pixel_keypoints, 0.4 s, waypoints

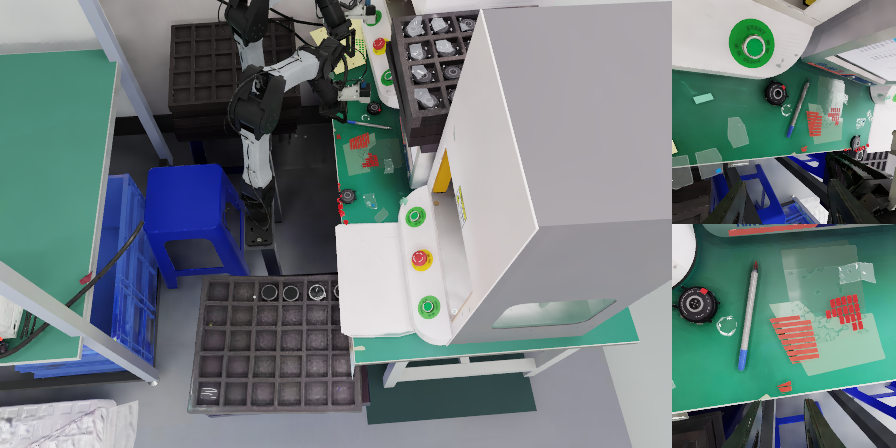R 22 -310 1555, 43 46 78, -4 87 -49, 31. L 36 -497 1554, 40 73 55, 21 51 -83, 58. Camera 1353, 0 -44 -90

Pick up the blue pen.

R498297541519329533516345537 L498197563519251537513257537
